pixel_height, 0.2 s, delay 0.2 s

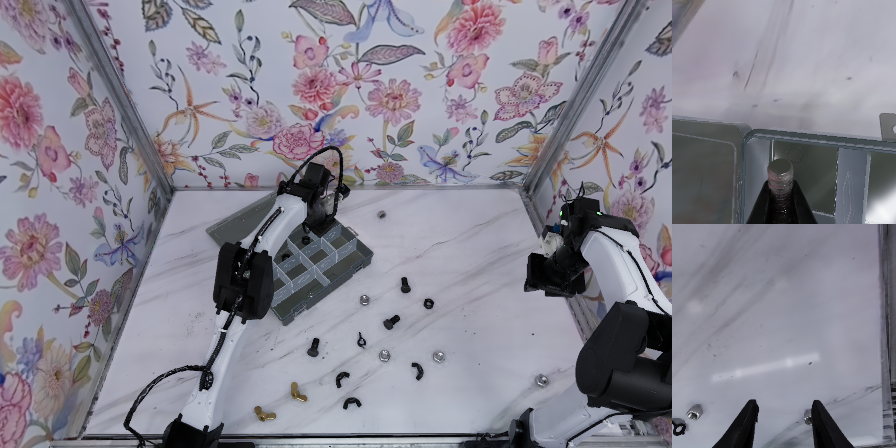R 434 732 430, 0 99 13, 97 3 -25, 41. L -48 822 693, 15 89 42, 68 21 -70, 15. Camera 870, -1 76 64, 100 1 0

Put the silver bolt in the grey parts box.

R538289138500500500499 L323220059504501498486
